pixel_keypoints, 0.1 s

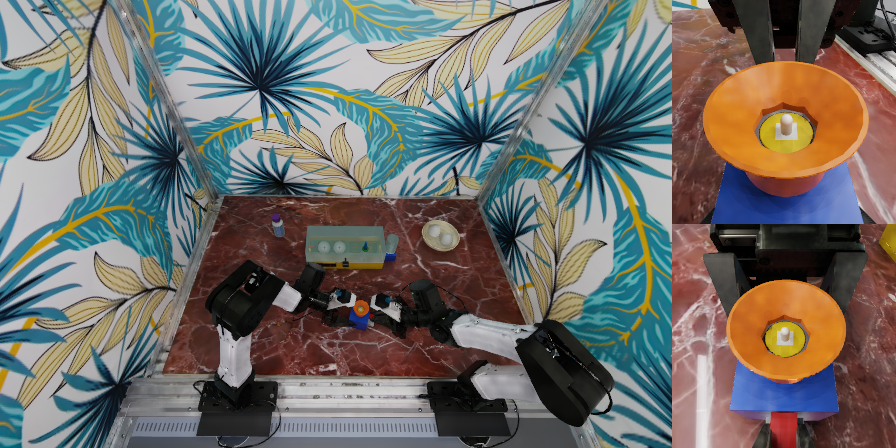R 117 281 842, -80 20 57, 25 -75 61, 14. L 57 280 865, 91 40 14, -24 76 -60, 56. Camera 889, 1 -62 -78

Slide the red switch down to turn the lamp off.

R577638506538645508540633502 L483614500516651503521620497
